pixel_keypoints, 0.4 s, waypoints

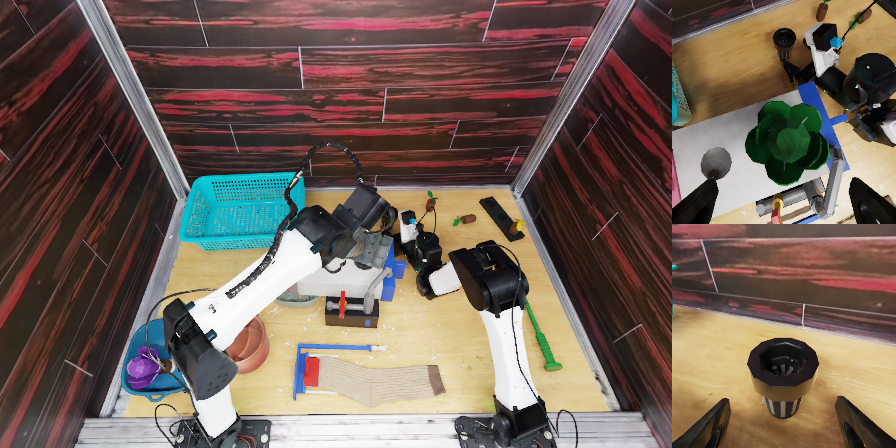R 180 6 1065, -35 -63 70, 94 -28 22, 75. L 52 41 765, 24 7 97, 92 30 -25, 94. Camera 882, -1 -63 -78

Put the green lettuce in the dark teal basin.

R578543500544510499573495501 L519530593553544579506520579
